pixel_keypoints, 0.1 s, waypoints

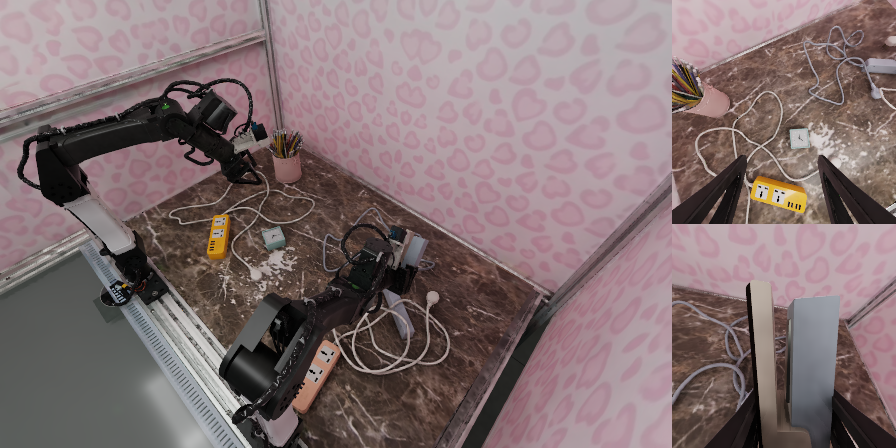R 169 105 831, 65 -13 75, 74 31 -59, 55. L -221 -140 898, 56 38 73, 33 71 -63, 75. Camera 826, 0 -66 -75

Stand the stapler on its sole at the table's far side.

R531577502551540481563544509 L385387493424441494420411490
